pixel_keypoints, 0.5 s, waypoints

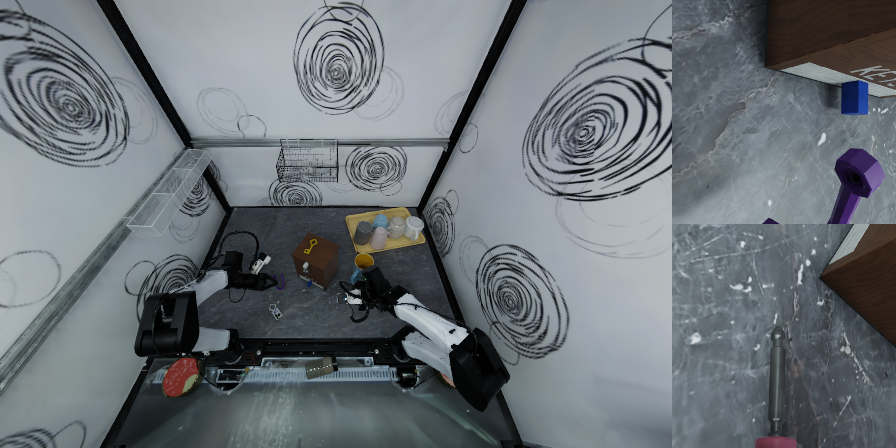R 63 289 827, -55 29 79, -10 -95 28, 13. L -260 247 858, 73 25 63, 68 -18 -72, 6. Camera 892, 1 -64 -77

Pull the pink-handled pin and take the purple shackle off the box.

R546606552521622506520614508 L402580526431589524429590510
